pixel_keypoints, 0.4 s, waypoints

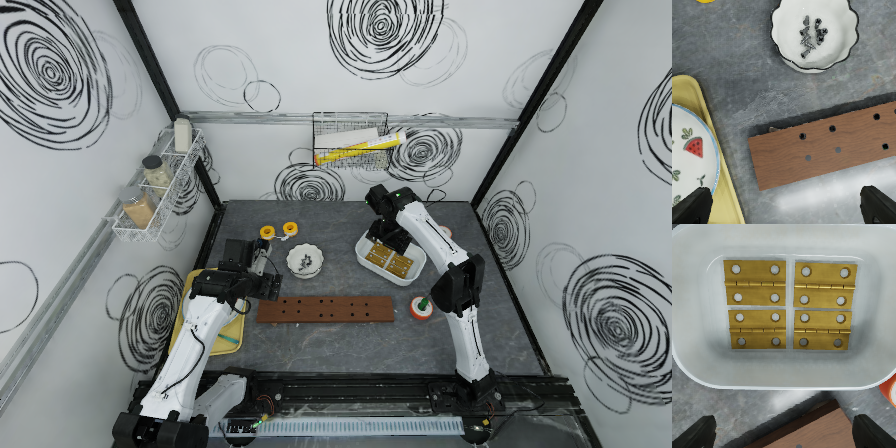R 168 74 909, 6 52 85, 84 43 -32, 83. L -202 162 772, 10 18 98, 98 17 -13, 89. Camera 900, 2 -64 -77

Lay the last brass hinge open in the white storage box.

R555505495539524494565543495 L410588500448593499409581501
